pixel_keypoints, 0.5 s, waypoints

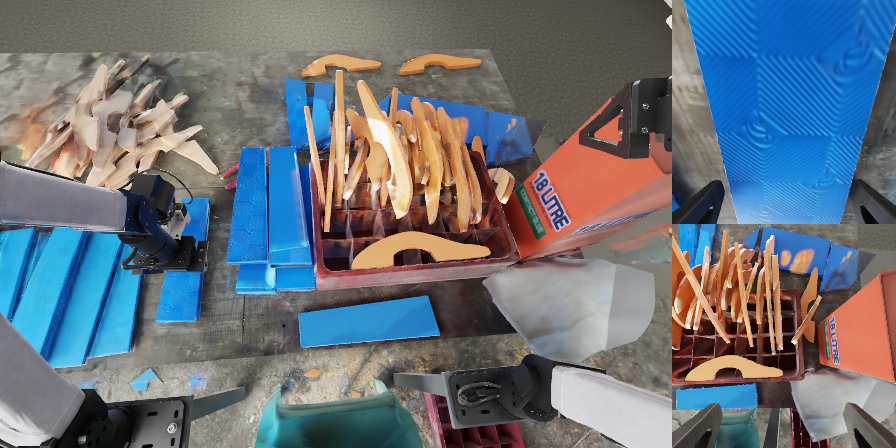R 329 -101 338, -7 -8 99, 100 -3 7, 92. L -338 93 669, -5 45 89, 100 -2 7, 91. Camera 688, 5 -43 -90

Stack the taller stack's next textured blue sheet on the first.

R907310499 L307491301370537336304553311
